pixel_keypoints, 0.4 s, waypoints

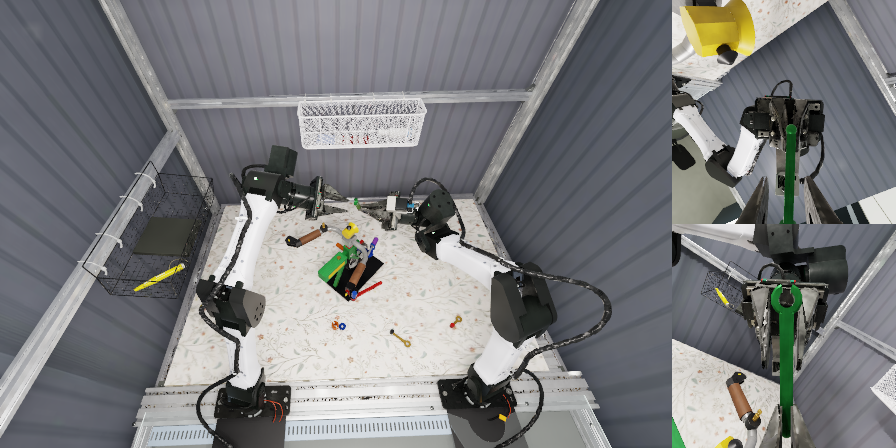R 71 -42 737, -99 -13 -7, 12 -99 12, 7. L 20 -47 716, 93 18 33, 13 -98 16, 26. Camera 898, -1 -64 -77

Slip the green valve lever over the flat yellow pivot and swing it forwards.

R570485500526482501527471499 L469458487515459488514481492
